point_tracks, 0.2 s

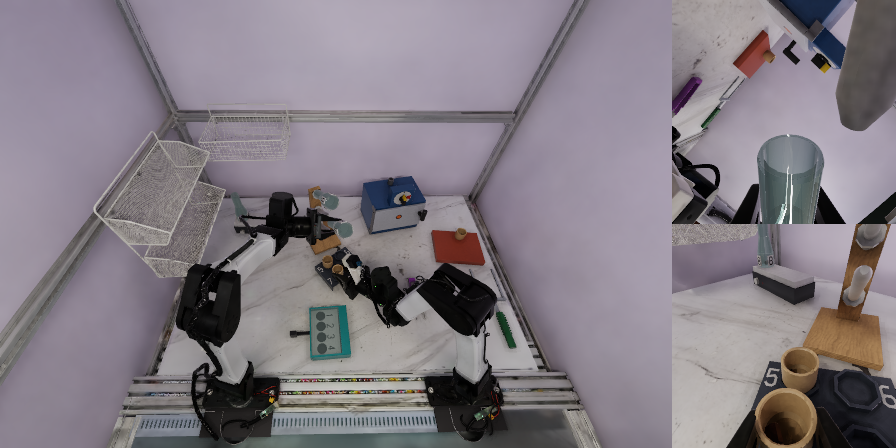R 12 158 918, -75 -33 57, 63 -59 50, 36. L 3 4 838, 94 -2 33, 4 -99 -16, 28. Camera 882, 1 -63 -78
0: (369.3, 288.3, 0.850)
1: (334.2, 277.4, 0.904)
2: (344.8, 266.1, 0.932)
10: (297.9, 226.2, 0.798)
11: (337.3, 217.4, 0.834)
12: (336.7, 233.1, 0.842)

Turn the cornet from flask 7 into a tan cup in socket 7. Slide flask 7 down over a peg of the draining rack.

0: (369.3, 287.6, 0.848)
1: (335.3, 275.2, 0.904)
2: (343.6, 266.3, 0.926)
10: (297.8, 223.1, 0.796)
11: (336.4, 213.9, 0.835)
12: (336.5, 225.0, 0.843)
